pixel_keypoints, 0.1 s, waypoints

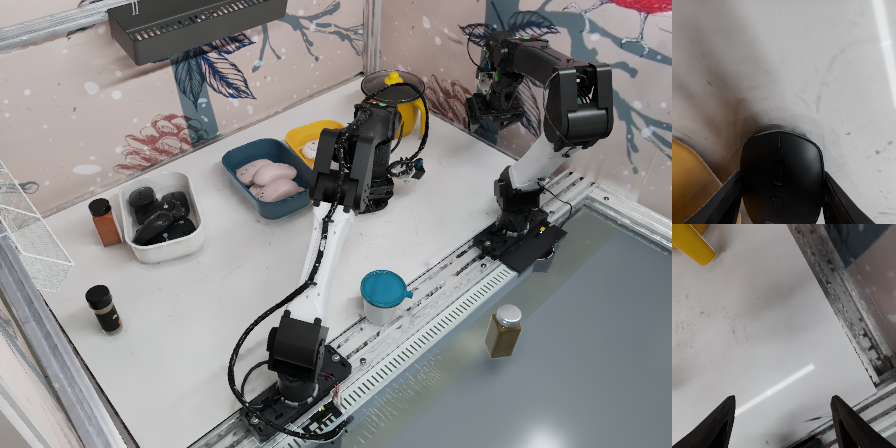R 360 -232 1312, -4 47 88, 99 -10 10, 74. L 84 -62 1292, -3 64 77, 20 76 -62, 58. Camera 859, -1 -73 -68

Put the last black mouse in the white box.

R665304500628358500669353501 L539380472538454474531426469
